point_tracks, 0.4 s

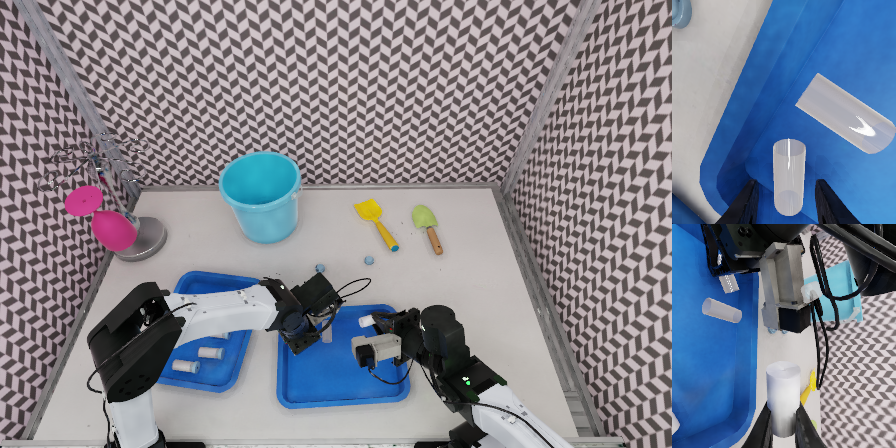R 84 198 808, -61 -23 76, -5 -94 -33, 16. L -83 251 901, 3 41 91, 56 74 -36, 41. Camera 881, -1 -64 -77
0: (421.4, 346.5, 0.717)
1: (376.7, 326.6, 0.814)
2: (376.5, 311.7, 0.802)
10: (293.4, 323.0, 0.792)
11: (307.3, 343.9, 0.890)
12: (293.2, 321.4, 0.912)

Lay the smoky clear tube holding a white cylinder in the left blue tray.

0: (421.3, 346.5, 0.717)
1: (376.6, 326.2, 0.813)
2: (376.4, 312.3, 0.802)
10: (292.2, 325.1, 0.797)
11: (305.5, 346.6, 0.894)
12: (291.7, 323.8, 0.917)
